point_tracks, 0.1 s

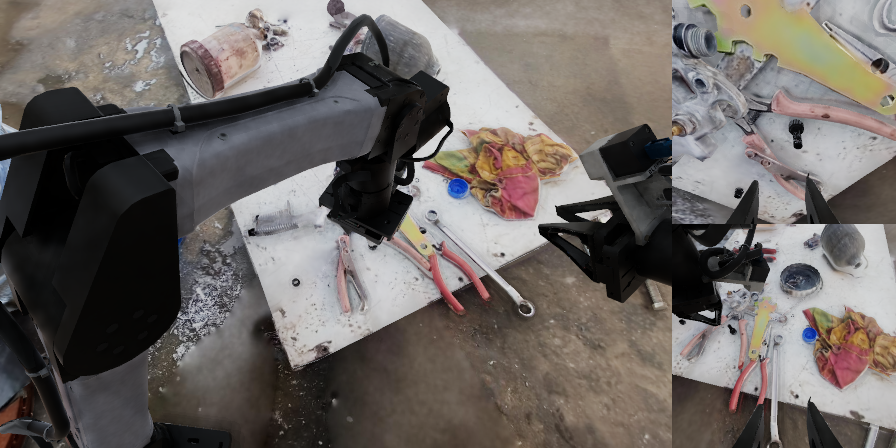R 244 -2 428, -47 -27 84, 79 -56 26, 28. L 36 13 554, 2 49 87, 86 43 -26, 31. Camera 562, -5 -46 -88
0: (696.1, 260.3, 0.326)
1: (545.2, 235.1, 0.421)
2: (573.4, 210.4, 0.434)
10: (366.1, 183.9, 0.449)
11: (377.8, 241.1, 0.547)
12: (346.1, 225.3, 0.560)

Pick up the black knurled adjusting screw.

0: (696.6, 261.1, 0.326)
1: (544.8, 234.5, 0.419)
2: (572.7, 209.7, 0.432)
10: (370.4, 180.4, 0.446)
11: (383.1, 237.4, 0.544)
12: (352.0, 222.0, 0.558)
